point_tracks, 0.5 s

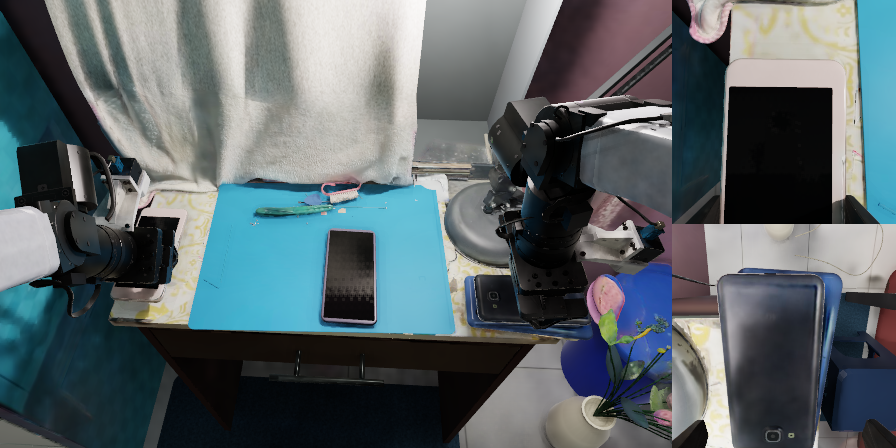R 237 76 572, 18 59 78, -3 80 -60, 90. L -255 45 636, 4 12 99, 100 4 -4, 70. Camera 581, -1 -59 -81
0: (548.9, 229.1, 0.478)
1: (522.7, 249.3, 0.605)
2: (542.5, 329.9, 0.538)
10: (98.7, 251.8, 0.517)
11: (179.3, 258.7, 0.634)
12: (113.8, 255.9, 0.637)

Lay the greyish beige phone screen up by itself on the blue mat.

0: (540.5, 241.3, 0.502)
1: (516.6, 254.9, 0.630)
2: (533.5, 334.4, 0.566)
10: (107.3, 265.0, 0.534)
11: (180.4, 271.0, 0.651)
12: (124.8, 268.7, 0.655)
